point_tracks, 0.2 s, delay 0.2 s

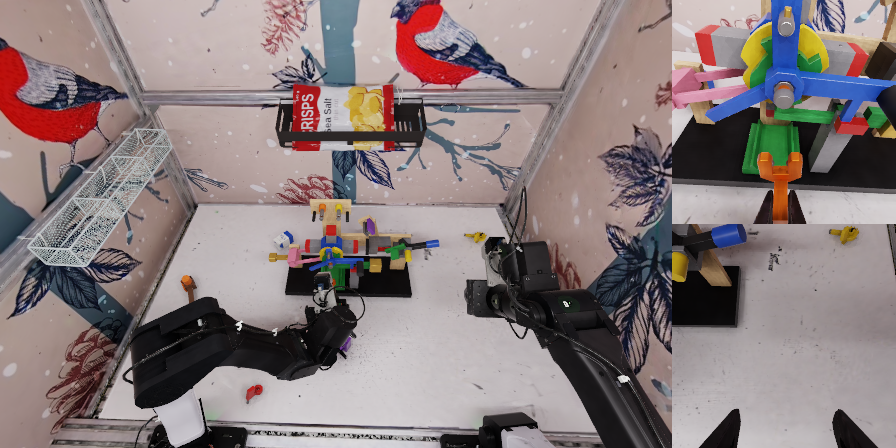R 305 148 668, 3 12 99, 100 1 -4, 57. L -10 174 806, 8 -48 87, 99 -8 -13, 7. Camera 802, -2 -70 -72
0: (510.8, 301.6, 0.549)
1: (462.8, 294.4, 0.669)
2: (500.3, 295.2, 0.667)
10: (326.8, 329.3, 0.701)
11: (337.3, 292.6, 0.804)
12: (326.6, 293.1, 0.808)

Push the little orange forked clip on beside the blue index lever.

0: (510.6, 301.7, 0.549)
1: (462.5, 294.4, 0.669)
2: (500.4, 295.3, 0.667)
10: (328.3, 328.2, 0.703)
11: (337.2, 290.6, 0.804)
12: (329.4, 291.2, 0.807)
